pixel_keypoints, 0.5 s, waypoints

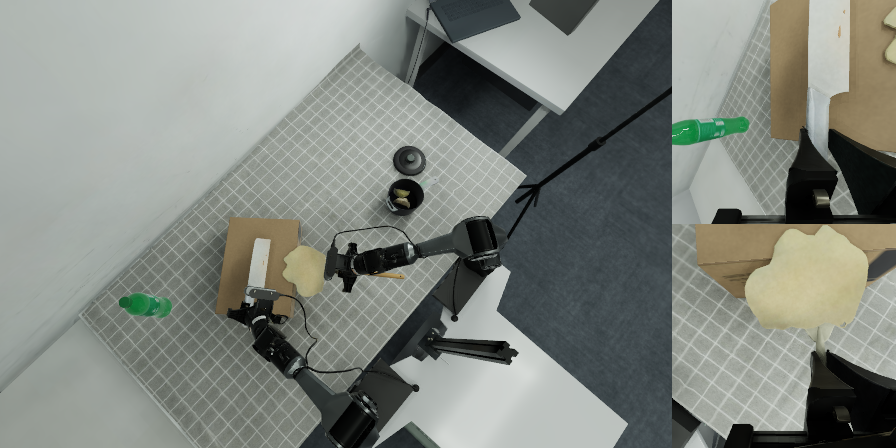R 10 140 1171, -40 20 89, 13 -95 27, 12. L -247 234 1085, -42 -18 89, 86 23 45, 27. Camera 1273, 0 -28 -96

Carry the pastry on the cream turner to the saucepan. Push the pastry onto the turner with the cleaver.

R522558463503570467504559465 L424648500417623494411621506
